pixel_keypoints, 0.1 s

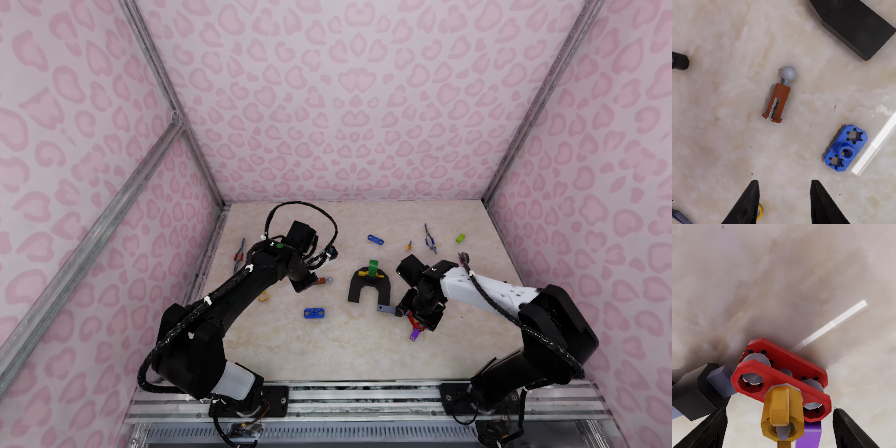R 241 284 844, 0 66 75, 78 47 -41, 68. L -87 159 836, 16 37 91, 49 77 -40, 35. Camera 872, -1 -66 -75

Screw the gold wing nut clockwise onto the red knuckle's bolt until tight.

R590612496566624499595654495 L459565500476593498466566502
